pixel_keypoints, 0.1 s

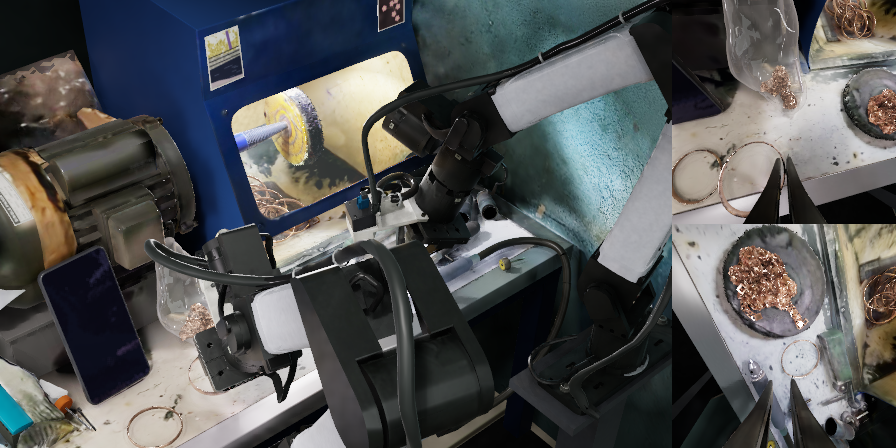R 91 39 1196, -33 67 66, -31 -74 60, 16. L -113 151 1060, -24 27 93, 88 -34 33, 5. Camera 807, 0 -80 -60

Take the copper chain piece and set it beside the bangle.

R601459513569573511558538513 L417688516409708513393719515
